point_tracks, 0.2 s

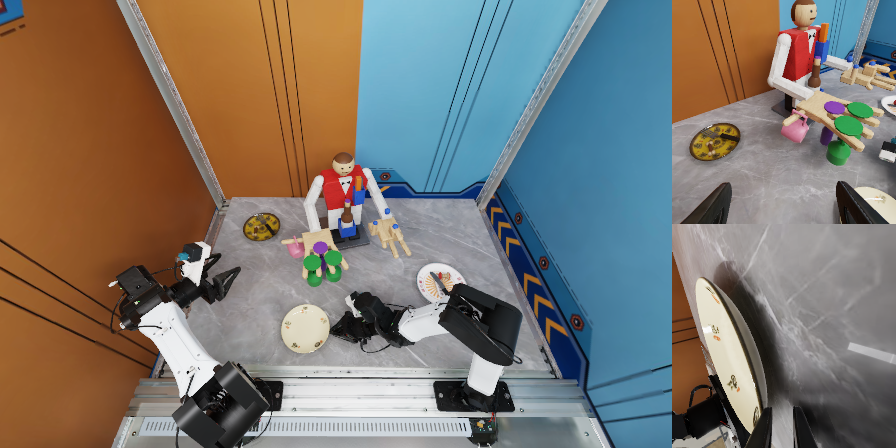R -5 334 853, -77 35 53, 63 57 53, 15. L -279 102 702, 55 -46 70, 82 44 -37, 71. Camera 885, -1 -64 -77
0: (366.5, 326.2, 0.789)
1: (330.8, 329.9, 0.844)
2: (337.9, 333.9, 0.862)
10: (182.1, 293.8, 0.618)
11: (238.9, 273.0, 0.685)
12: (214.7, 255.5, 0.718)

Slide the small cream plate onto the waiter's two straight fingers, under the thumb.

0: (362.9, 325.3, 0.788)
1: (327.1, 328.1, 0.843)
2: (334.2, 332.1, 0.862)
10: (182.1, 293.9, 0.618)
11: (238.9, 273.1, 0.685)
12: (214.8, 255.6, 0.719)
